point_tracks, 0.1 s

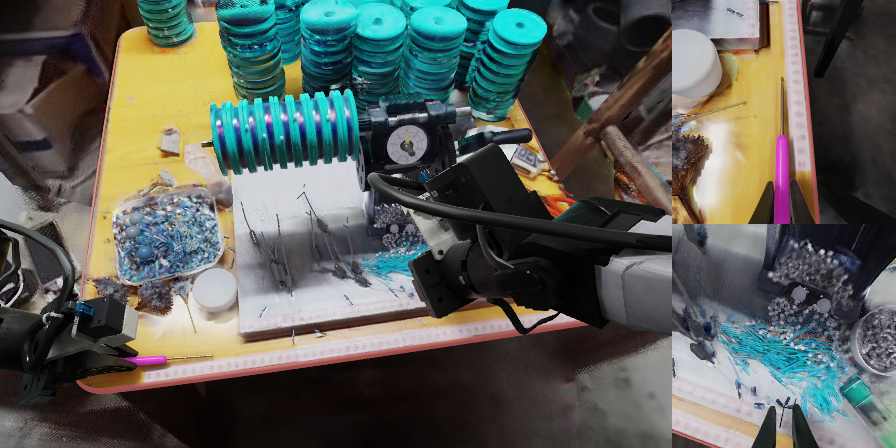R 111 62 567, -23 15 96, 88 -39 27, 9. L -238 153 534, 66 36 66, 10 83 -55, 9. Camera 560, 2 -53 -85
0: (480.9, 269.3, 0.451)
1: (418.5, 280.6, 0.563)
2: (438.5, 270.4, 0.571)
10: (6.6, 338.0, 0.456)
11: (123.6, 372.2, 0.526)
12: (127.4, 346.9, 0.543)

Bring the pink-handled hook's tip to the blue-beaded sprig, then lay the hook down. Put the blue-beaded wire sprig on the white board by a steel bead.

0: (477.6, 278.6, 0.466)
1: (420.3, 289.9, 0.578)
2: (436.3, 281.5, 0.584)
10: (8.2, 339.6, 0.463)
11: (125.8, 368.8, 0.534)
12: (128.8, 348.0, 0.547)
